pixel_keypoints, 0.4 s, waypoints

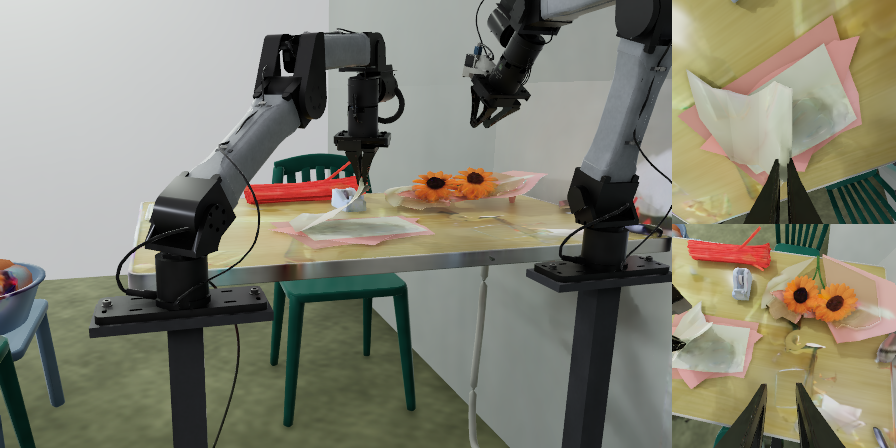R 289 -203 1162, -28 67 69, 89 -8 44, 31. L 51 -86 1138, 1 95 32, 98 6 -20, 8. Camera 262, 1 -98 -22

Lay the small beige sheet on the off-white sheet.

R673271501632348499655348502 L552363496556454501546453500
